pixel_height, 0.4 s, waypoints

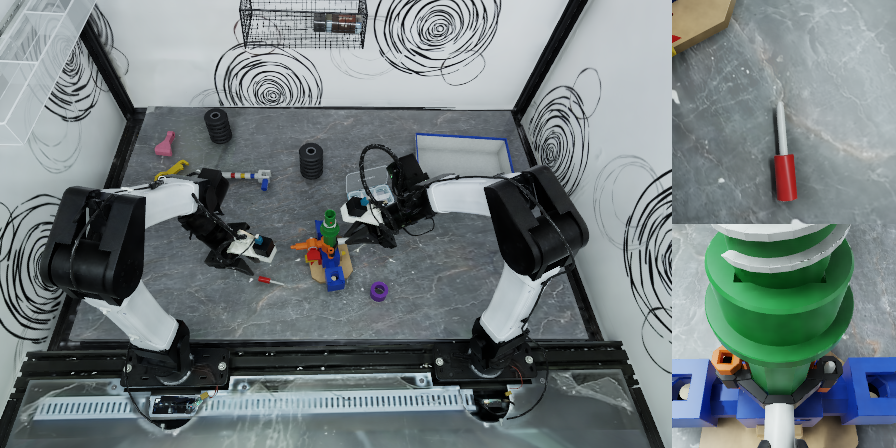R 52 777 453, -81 57 -15, -19 0 98, 12. L -164 805 399, 50 85 -17, -32 0 -95, 28. Camera 860, 2 85 53, 100 -3 0

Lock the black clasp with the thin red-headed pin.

R350239083500500500488 L261277016500492499501
